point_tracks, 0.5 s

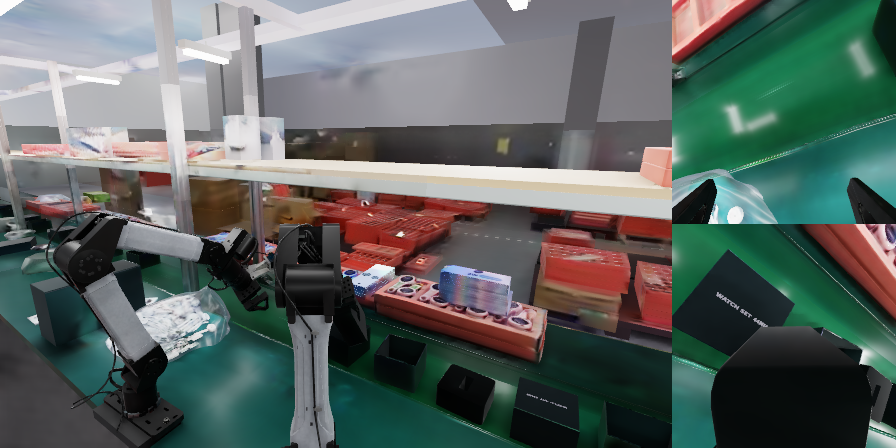R 27 227 887, 41 70 58, 91 -37 -20, 48. L -229 209 1000, 29 58 76, 56 54 -63, 94. Camera 593, 0 -97 -24
0: (326.6, 283.8, 0.817)
1: (334.7, 315.6, 0.894)
2: (358.5, 307.2, 0.880)
10: (236.7, 276.5, 0.909)
11: (266.3, 309.1, 0.964)
12: (249.7, 283.0, 1.036)

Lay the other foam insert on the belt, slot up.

0: (310.4, 275.1, 0.878)
1: (319.6, 303.9, 0.958)
2: (338.8, 291.1, 0.960)
10: (216.2, 255.4, 0.928)
11: (247.7, 288.4, 0.979)
12: (221.4, 275.8, 1.038)
